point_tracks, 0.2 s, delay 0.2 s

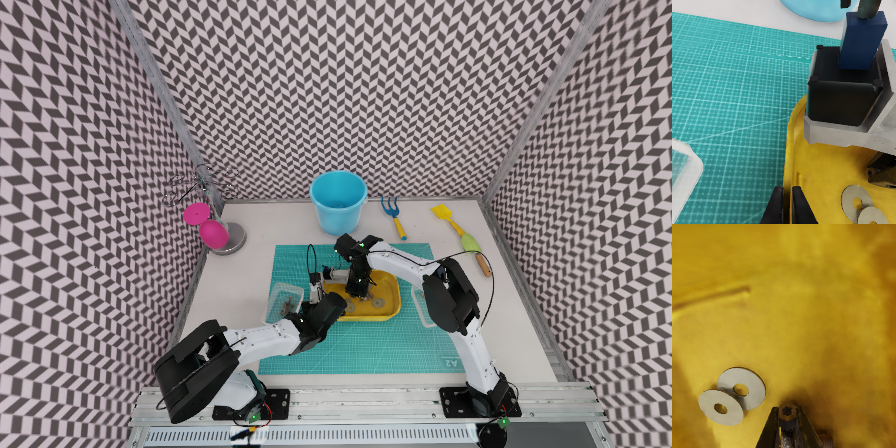R 58 232 918, -13 69 71, 21 -68 70, 12. L -40 229 868, 6 -22 97, 98 -15 -9, 7. Camera 882, -2 -63 -78
0: (360.5, 273.2, 0.832)
1: (352.7, 297.5, 0.906)
2: (354.2, 289.3, 0.929)
10: (318.8, 317.4, 0.751)
11: (327.4, 295.8, 0.867)
12: (319.1, 296.9, 0.869)

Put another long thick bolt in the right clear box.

0: (375.1, 256.3, 0.765)
1: (364.6, 281.8, 0.845)
2: (367.2, 274.7, 0.863)
10: (318.8, 317.4, 0.751)
11: (326.7, 295.9, 0.867)
12: (319.9, 296.7, 0.869)
